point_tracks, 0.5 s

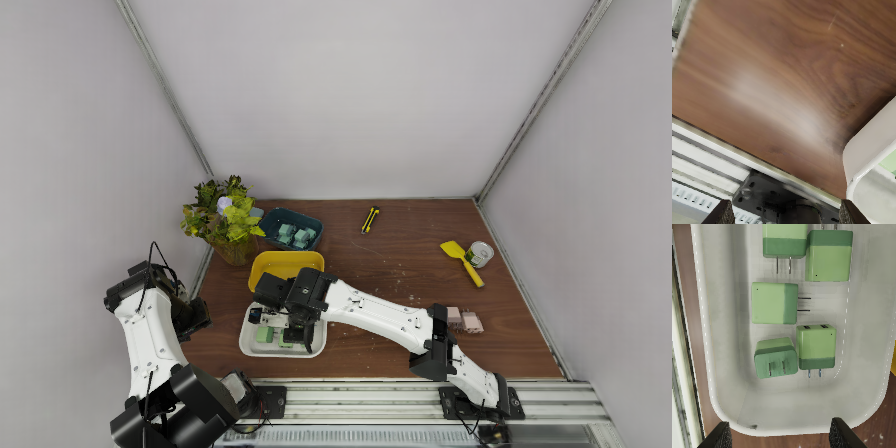R -96 264 631, -17 57 80, 3 -81 59, 53. L -355 274 631, 2 64 77, 83 -44 34, 54. Camera 799, -2 -64 -77
0: (301.8, 313.2, 0.535)
1: (297.2, 341.7, 0.609)
2: (300.6, 311.8, 0.652)
10: (174.2, 313.9, 0.538)
11: (213.0, 322.0, 0.644)
12: (183.8, 338.7, 0.619)

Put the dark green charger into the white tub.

done
